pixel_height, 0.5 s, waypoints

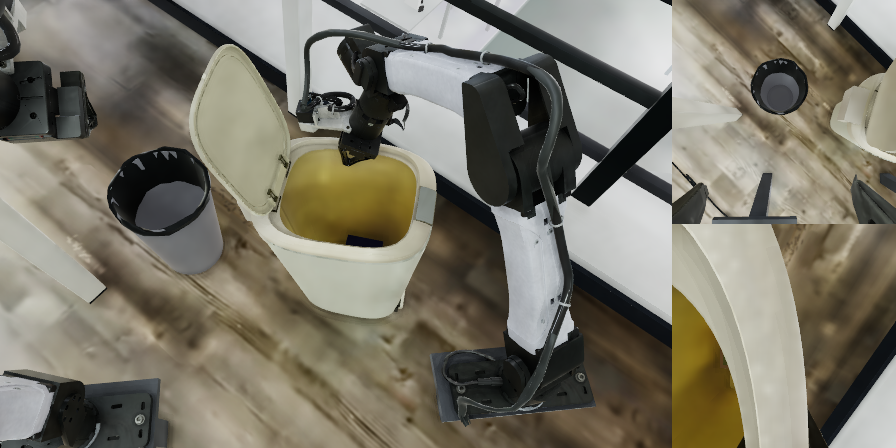R 47 709 497, -25 97 3, 18 2 98, 22. L -296 406 320, -3 88 47, 100 -1 10, 92. Camera 1080, 3 89 45, 100 -3 0

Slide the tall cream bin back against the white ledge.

R362137405505569508478 L042121674
